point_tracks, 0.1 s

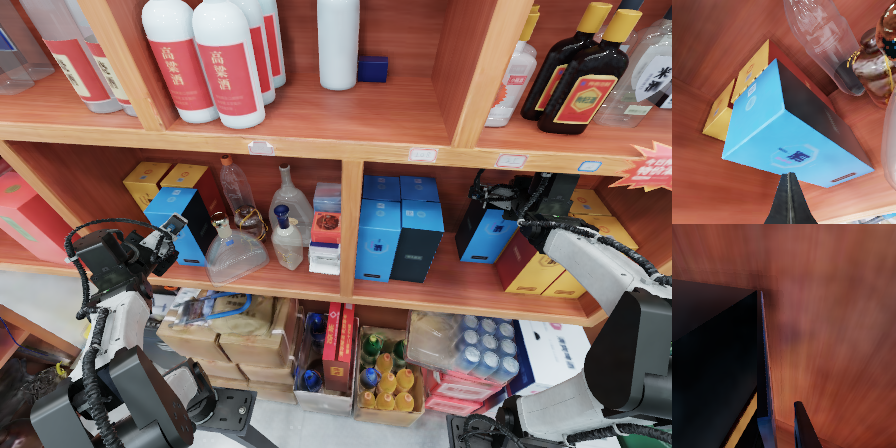R 438 -88 714, 28 -42 87, 4 -90 -44, 19. L -404 24 690, -5 -49 87, 69 62 38, 0. Camera 734, 0 -68 -73
0: (529.6, 205.9, 0.610)
1: (512.6, 195.7, 0.723)
2: (517.5, 180.6, 0.706)
10: (137.7, 265.3, 0.586)
11: (169.1, 236.8, 0.694)
12: (161.4, 231.7, 0.686)

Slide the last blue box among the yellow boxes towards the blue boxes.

0: (523.6, 210.4, 0.627)
1: (508.5, 197.8, 0.738)
2: (511.7, 187.6, 0.726)
10: (137.6, 265.3, 0.586)
11: (169.0, 236.9, 0.694)
12: (161.2, 231.8, 0.686)
